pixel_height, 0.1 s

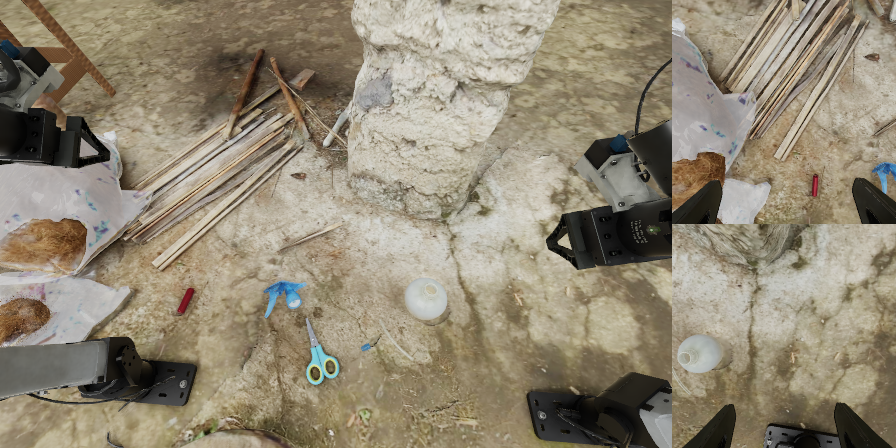R 325 379 206, -2 92 39, 99 -3 13, 71. L -410 313 336, 5 87 50, 100 0 -10, 92. Camera 622, -3 84 54, 100 4 0

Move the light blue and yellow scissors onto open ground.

R559249233501505500494
